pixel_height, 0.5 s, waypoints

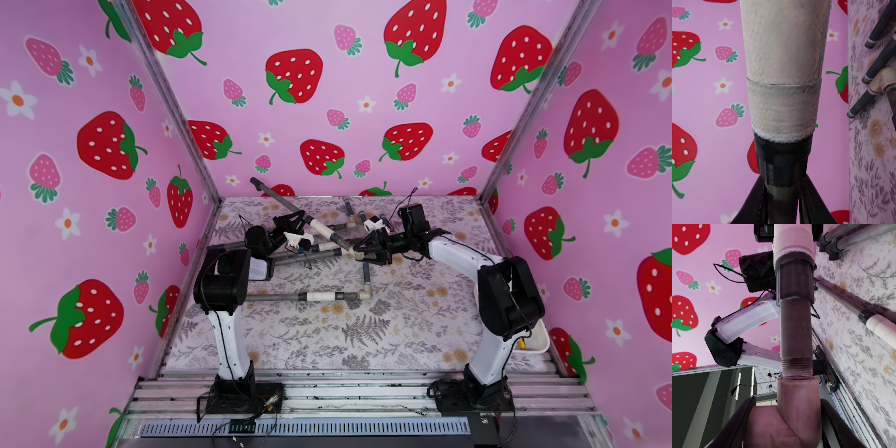R 54 682 461, -97 14 -17, 15 99 -4, 45. L -126 719 636, 68 -9 73, 14 99 -1, 22. Camera 894, -1 77 64, 100 2 0

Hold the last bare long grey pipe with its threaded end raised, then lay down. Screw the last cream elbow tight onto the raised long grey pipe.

R363253220497498504455 L302214184504499498478
